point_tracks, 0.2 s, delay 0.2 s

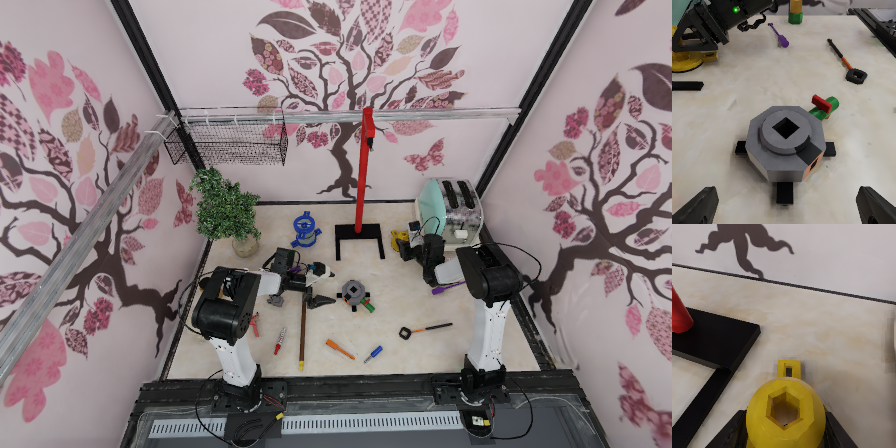R 263 60 1051, -31 -42 85, 94 -25 22, 44. L -17 210 895, 93 21 30, 3 77 -64, 87. Camera 894, -1 -65 -76
0: (421.8, 255.5, 0.949)
1: (396.4, 241.6, 1.044)
2: (411.2, 237.2, 1.058)
10: (295.5, 282.2, 0.859)
11: (331.3, 303.1, 0.861)
12: (330.7, 273.2, 0.929)

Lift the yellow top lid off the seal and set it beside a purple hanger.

0: (419.6, 256.2, 0.961)
1: (394.9, 242.7, 1.058)
2: (409.8, 238.4, 1.072)
10: (295.5, 282.3, 0.859)
11: (331.3, 303.3, 0.861)
12: (330.7, 273.1, 0.930)
